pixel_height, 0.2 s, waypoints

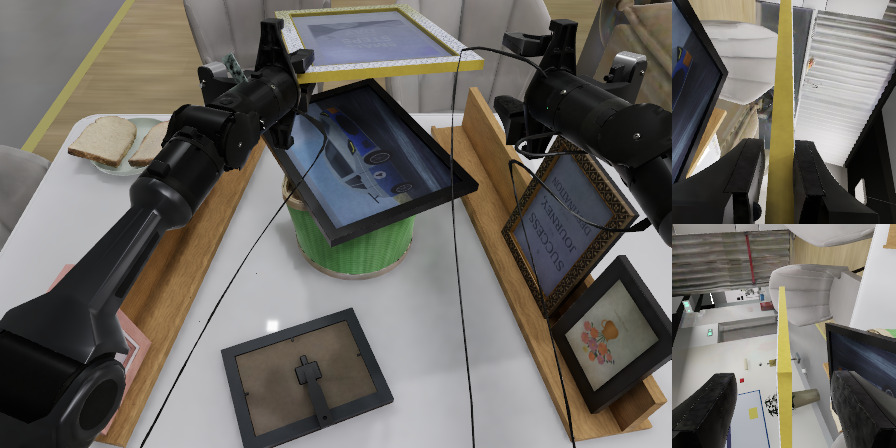R 211 341 550, -27 22 94, -1 97 -24, 60. L -44 355 586, 37 20 91, -2 -97 22, 14. Camera 706, -1 75 67, 100 1 0

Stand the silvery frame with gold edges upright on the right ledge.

R511073365500500500499 L304068353501500501486
